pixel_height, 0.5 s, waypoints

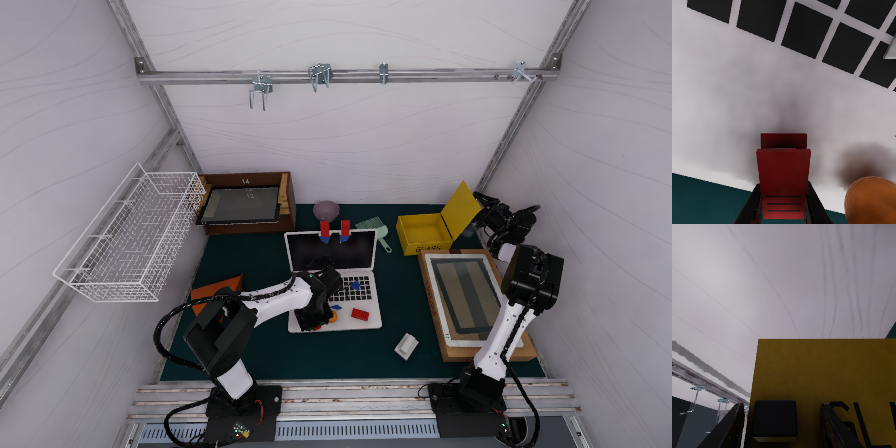R 485 670 709, -48 -8 87, -22 98 -3, 49. L -68 861 334, 1 100 -1, 92 0 39, 27. Camera 890, 0 75 66, 100 0 0

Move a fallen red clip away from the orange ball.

R473200219499504501501 L316324029500500500473
